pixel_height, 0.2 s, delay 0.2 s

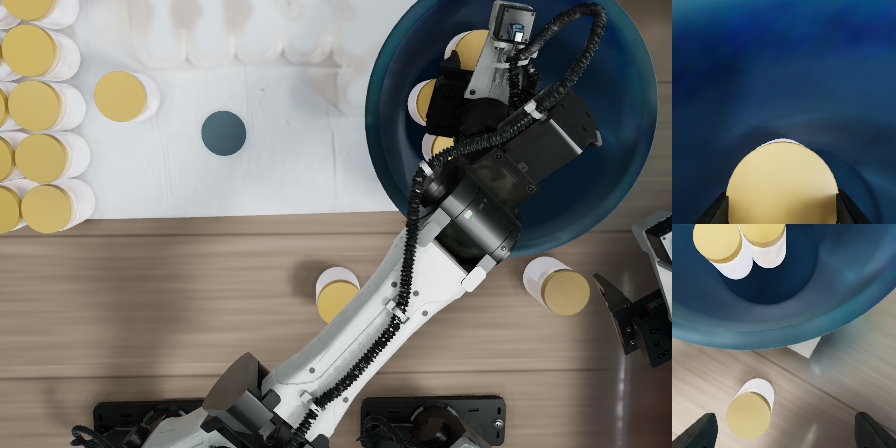R 323 632 -157, -21 90 38, 87 -1 50, 75. L 178 719 42, 14 77 62, 99 -5 -16, 54. Camera 855, 3 98 -18, 100 -3 0

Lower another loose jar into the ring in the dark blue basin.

R637265223500500500500 L476074107494503505489
